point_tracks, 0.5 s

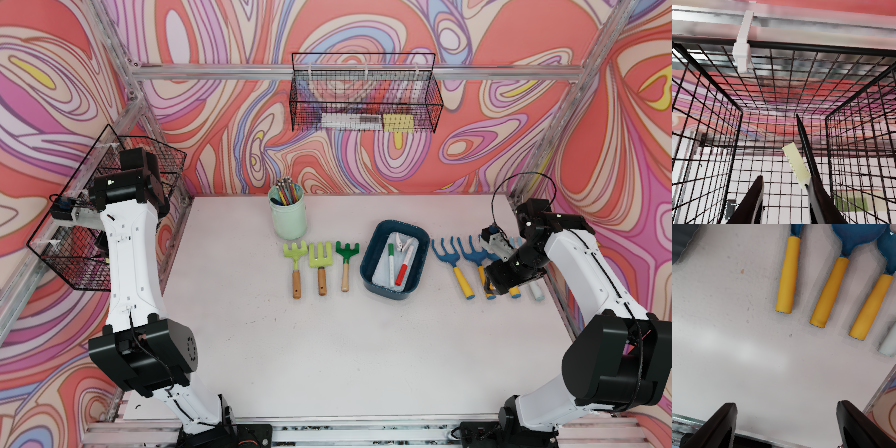R 392 140 838, -4 54 84, 93 -28 23, 71. L -445 43 697, -73 40 55, -1 -81 58, 32. Camera 899, 0 -64 -77
0: (526.4, 260.1, 0.737)
1: (485.4, 289.4, 0.828)
2: (517.0, 277.1, 0.848)
10: (136.0, 221.2, 0.631)
11: (115.1, 235.0, 0.713)
12: (105.5, 257.4, 0.682)

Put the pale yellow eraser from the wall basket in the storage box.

0: (526.9, 261.2, 0.733)
1: (484.9, 289.7, 0.824)
2: (516.3, 277.9, 0.845)
10: (135.4, 221.3, 0.634)
11: (112.9, 235.9, 0.713)
12: (103.5, 258.1, 0.682)
